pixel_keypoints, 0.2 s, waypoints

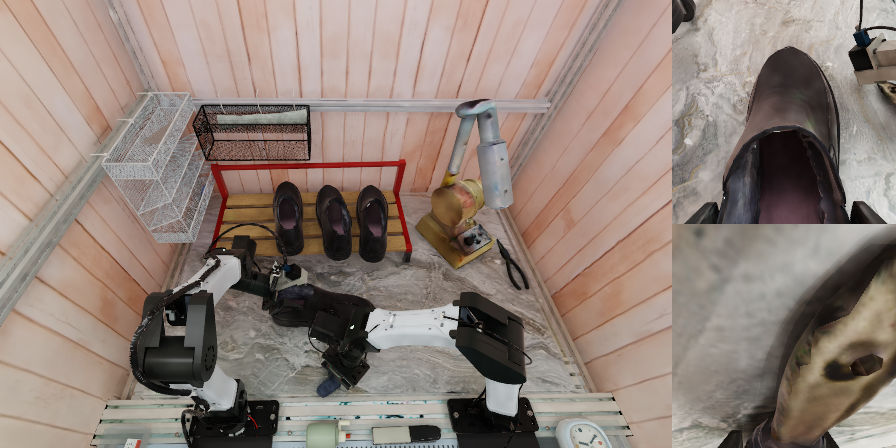R 4 391 788, -23 79 57, 75 52 -41, 38. L -95 188 825, 82 35 46, 2 77 -63, 68. Camera 871, 1 -64 -77

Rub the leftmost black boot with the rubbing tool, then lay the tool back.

R511695491499734478506740500 L422589503463621521464596490
